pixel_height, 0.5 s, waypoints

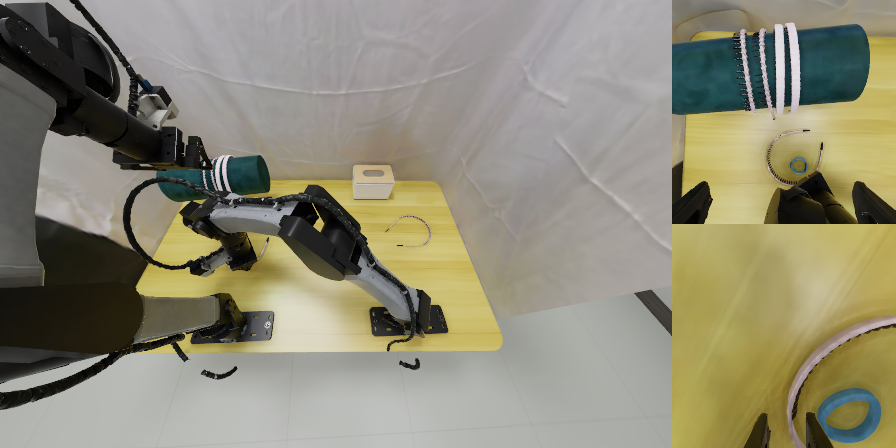R -264 541 213, -14 99 -9, -53 1 85, 25. L -321 270 327, -3 88 47, 100 1 5, 93. Camera 569, 1 83 55, 100 -1 0

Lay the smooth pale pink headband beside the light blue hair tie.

R250266006499502500499
